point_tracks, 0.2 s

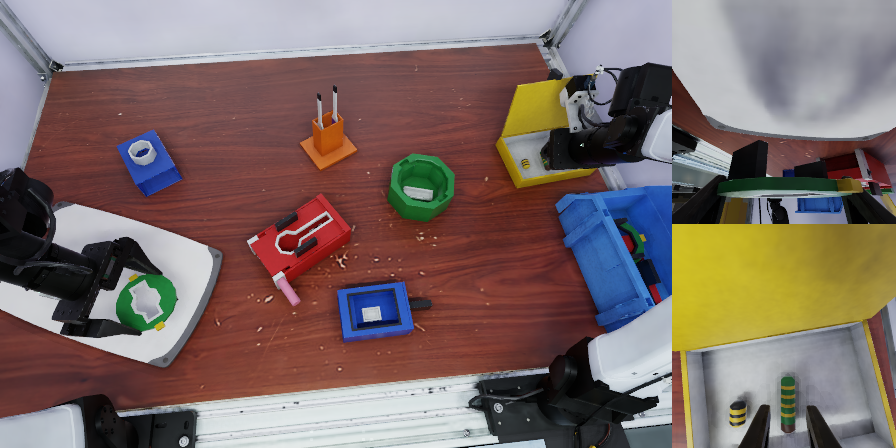R 402 -133 710, 0 -11 99, 100 -5 0, 24. L -276 109 550, 49 44 75, 13 -89 44, 82. Camera 617, 0 -44 -90
0: (598.9, 145.7, 0.591)
1: (542.5, 152.1, 0.710)
2: (566.4, 151.0, 0.710)
10: (55.0, 270.5, 0.460)
11: (154.5, 266.7, 0.572)
12: (129.1, 336.8, 0.527)

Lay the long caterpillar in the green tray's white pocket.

0: (595.7, 146.4, 0.600)
1: (540.6, 154.1, 0.720)
2: (563.8, 153.3, 0.720)
10: (55.0, 270.5, 0.460)
11: (153.7, 269.0, 0.571)
12: (130.0, 334.3, 0.529)
